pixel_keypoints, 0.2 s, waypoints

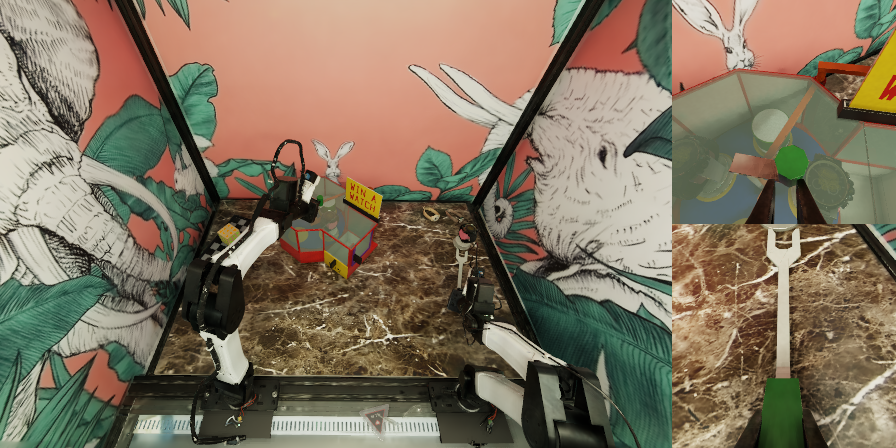R 412 235 893, 24 -7 97, 93 29 -22, 24. L -68 -69 899, 45 -23 86, 85 40 -33, 14. Camera 874, 1 -65 -76

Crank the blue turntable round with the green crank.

R633617504622595500629598506 L469478514485467525478464517
